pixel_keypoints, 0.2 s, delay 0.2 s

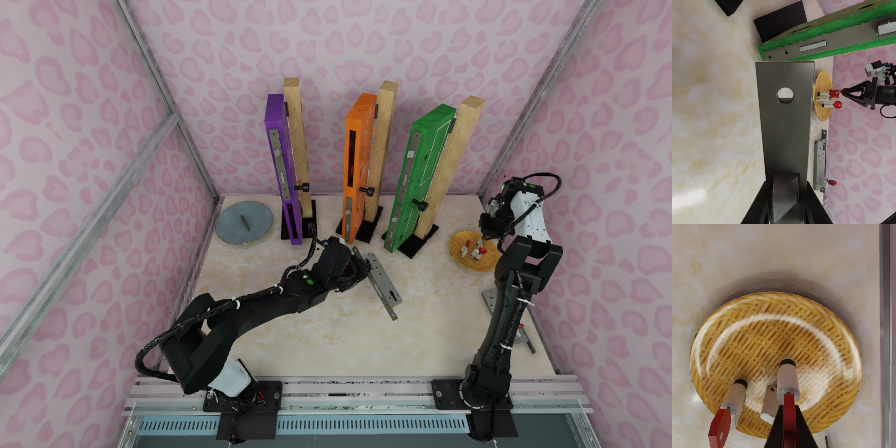R 529 46 987, -2 55 84, 97 20 -11, 6. L 87 131 818, 67 -6 74, 57 -59 -57, 20. Camera 883, 0 -63 -78

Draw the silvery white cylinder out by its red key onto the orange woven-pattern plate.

R664497510647523509651524509 L502578500532564507527569493
